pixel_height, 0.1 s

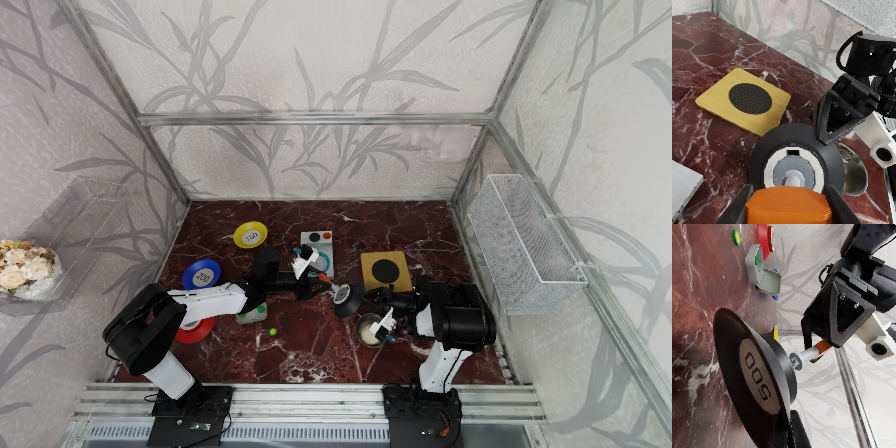R 71 802 367, -97 7 25, -6 -100 4, 3. L -42 763 396, 92 34 18, 32 -39 -86, 45. Camera 905, -1 78 63, 100 1 0

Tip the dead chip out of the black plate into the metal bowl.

R362296104500500500497 L325283131498497501455
